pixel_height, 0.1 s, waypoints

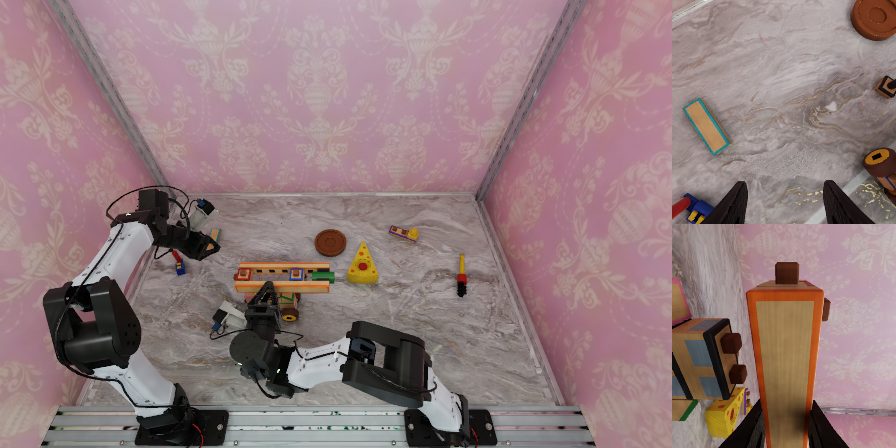R -165 685 370, 3 1 100, -1 -100 1, 31. L -363 721 534, 38 82 43, 80 -5 -60, 55. Camera 872, -1 77 64, 100 1 0

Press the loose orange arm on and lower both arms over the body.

R270291179499498497490 L210243151500500499501
